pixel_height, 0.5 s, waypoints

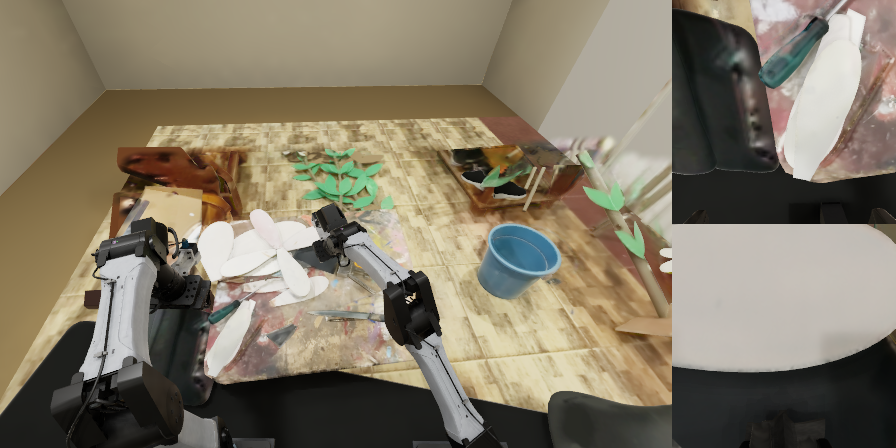R -39 794 589, -27 85 44, 88 3 48, 30. L -339 645 327, 1 99 12, 100 -1 -3, 76. Camera 838, 0 75 66, 100 0 0

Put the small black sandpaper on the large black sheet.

R324253030499499501540 L190304192500500500499
